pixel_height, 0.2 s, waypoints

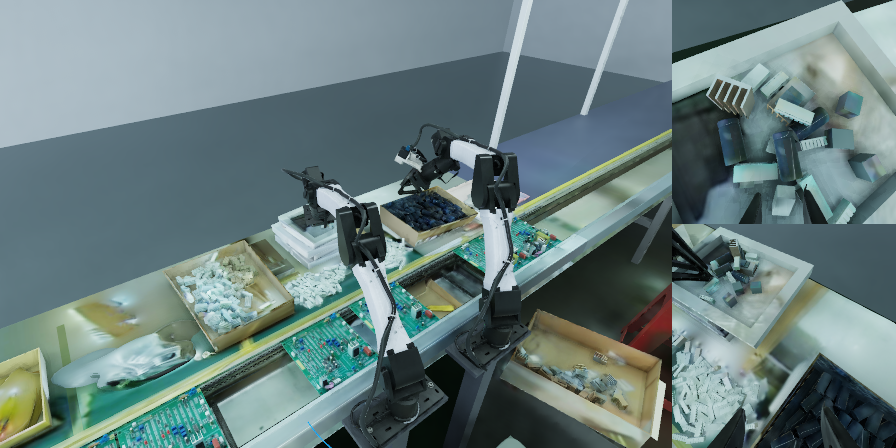R 220 636 1143, -71 66 24, 32 0 95, 49. L -46 721 1072, 3 78 62, 98 -15 14, 26. Camera 824, 0 56 83, 100 0 0

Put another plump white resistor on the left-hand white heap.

R403188188500500500501 L322221103500500500499
